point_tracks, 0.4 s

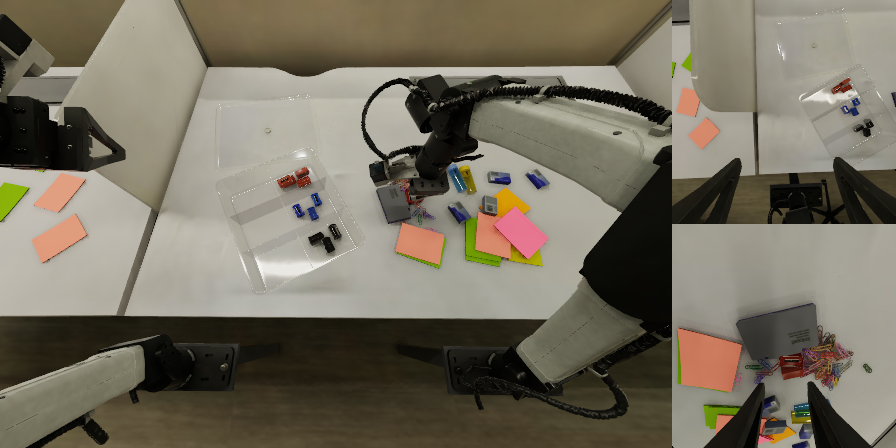R 178 -81 565, -2 34 94, -4 -94 33, 44. L -339 -95 328, 3 -5 100, 100 3 -3, 94. Camera 554, -1 -41 -91
0: (435.6, 157.5, 0.452)
1: (416.6, 201.2, 0.554)
2: (412.5, 176.3, 0.576)
10: (-72.4, 117.8, 0.208)
11: (121.6, 152.5, 0.326)
12: (38.1, 151.1, 0.330)

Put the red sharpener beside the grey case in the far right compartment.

0: (436.8, 158.5, 0.469)
1: (419.1, 202.2, 0.569)
2: (414.1, 178.0, 0.593)
10: (-72.7, 117.8, 0.208)
11: (121.6, 152.5, 0.326)
12: (38.0, 151.0, 0.330)
